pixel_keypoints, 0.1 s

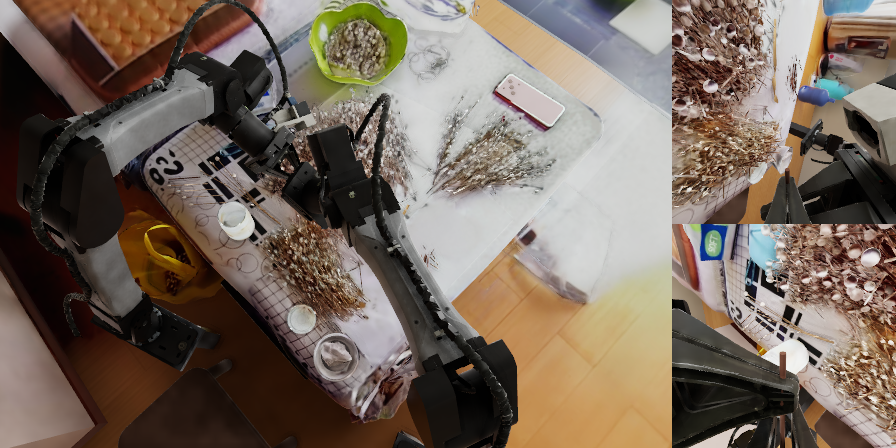R -82 -50 692, -58 -6 81, 63 60 50, 13. L -63 -82 696, 70 60 39, 51 -5 -86, 1. Camera 786, 0 -34 -94

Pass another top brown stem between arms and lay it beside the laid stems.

R497459489451449488466469492 L412364503465431514461432507
